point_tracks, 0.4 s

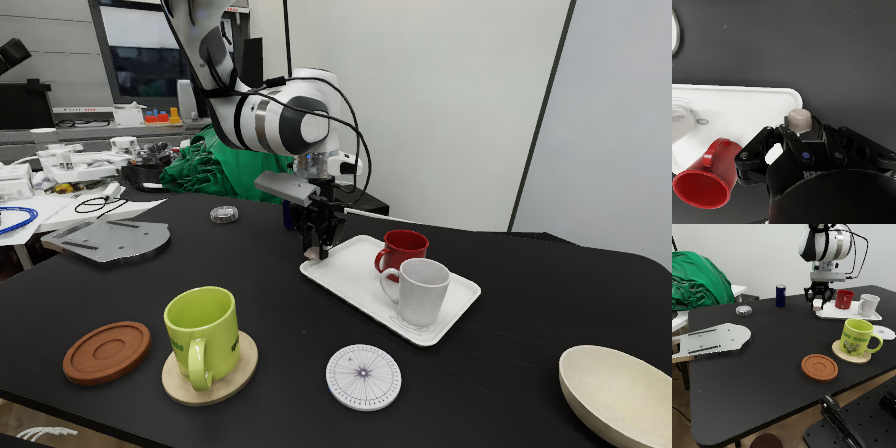R -44 56 696, -3 91 41, -74 -30 60, 46. Camera 392, 3 -90 -43
0: (315.7, 197.1, 0.647)
1: (326.7, 256.1, 0.676)
2: (304.8, 245.4, 0.716)

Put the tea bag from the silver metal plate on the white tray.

0: (319.2, 198.1, 0.657)
1: (323.1, 252.5, 0.700)
2: (314.6, 248.2, 0.716)
